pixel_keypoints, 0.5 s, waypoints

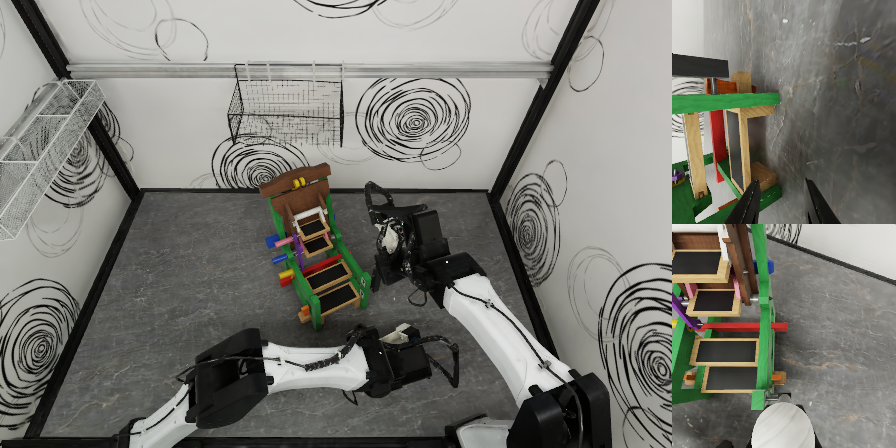R 102 68 830, -34 -4 94, 88 -36 31, 12. L 58 250 878, -9 -20 98, 28 94 22, 33. Camera 897, 1 -64 -77

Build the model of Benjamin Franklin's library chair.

R573560496540552499548547495 L535707500528681501522646499
